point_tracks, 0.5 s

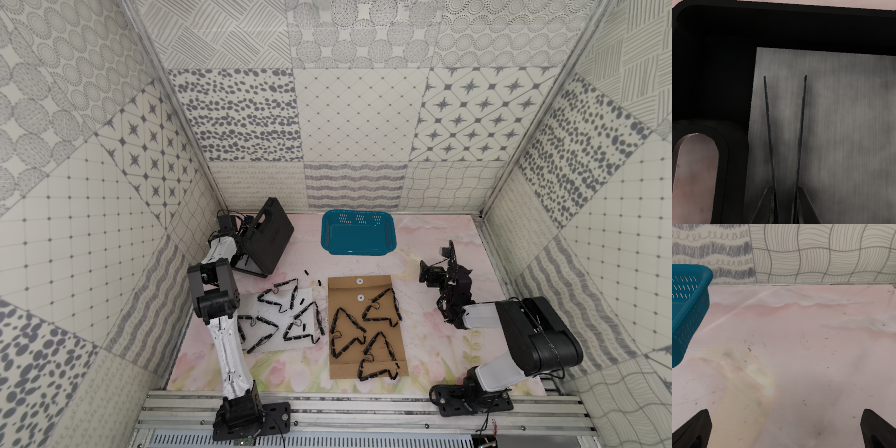R 352 142 956, 2 -46 89, 100 1 -2, 93. L -339 90 1103, 13 12 98, 98 16 -15, 14. Camera 915, -1 -65 -76
0: (447.7, 287.0, 0.849)
1: (419.7, 264.1, 0.957)
2: (452.1, 264.4, 0.955)
10: (238.2, 244.8, 0.985)
11: (256.4, 246.9, 1.101)
12: (248.6, 245.5, 1.106)

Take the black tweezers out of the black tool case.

0: (447.7, 287.0, 0.849)
1: (419.7, 264.1, 0.956)
2: (452.1, 264.4, 0.955)
10: (238.1, 244.8, 0.984)
11: (254.8, 246.9, 1.101)
12: (250.2, 246.0, 1.104)
